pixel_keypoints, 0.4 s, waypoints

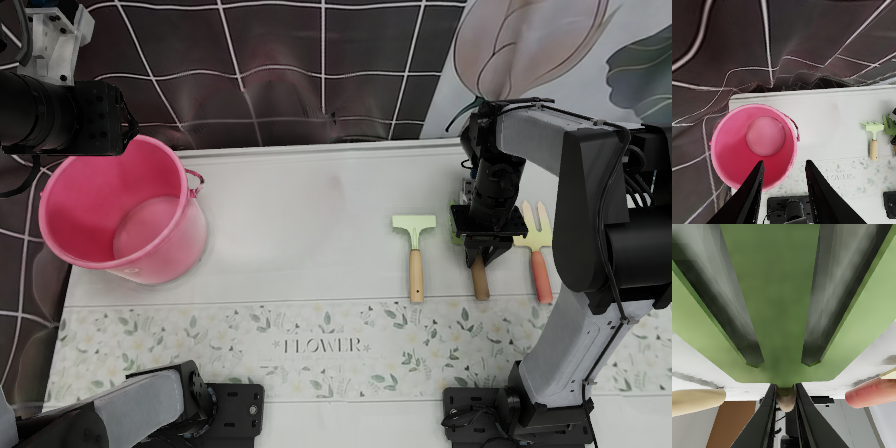R 227 58 710, 2 77 64, 100 1 -4, 21. L -246 -105 482, 7 -11 99, 100 1 -7, 44. Camera 700, -4 -40 -92

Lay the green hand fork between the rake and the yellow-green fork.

R656465498634555497647555498 L194334500302356501250357499
